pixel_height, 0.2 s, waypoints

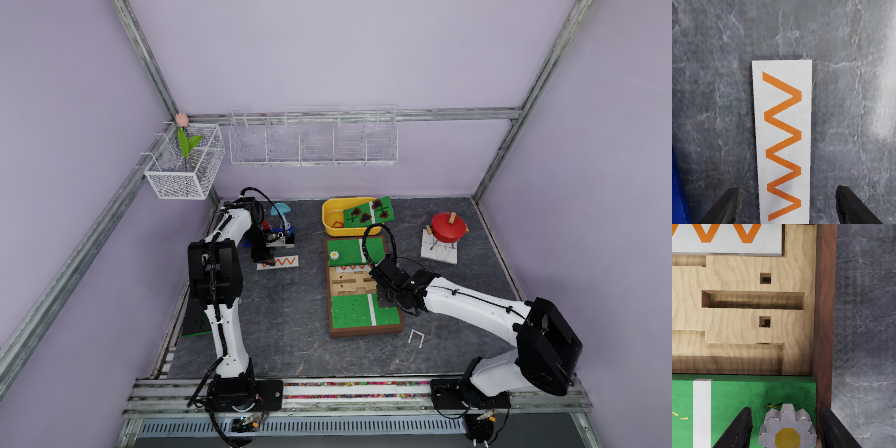R 160 797 375, -3 91 42, 100 0 8, 39. L -230 822 535, 25 97 4, 9 2 -100, 59. Camera 877, -1 77 64, 100 1 0

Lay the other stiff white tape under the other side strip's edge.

R389295080500500500495 L274259030498499500501
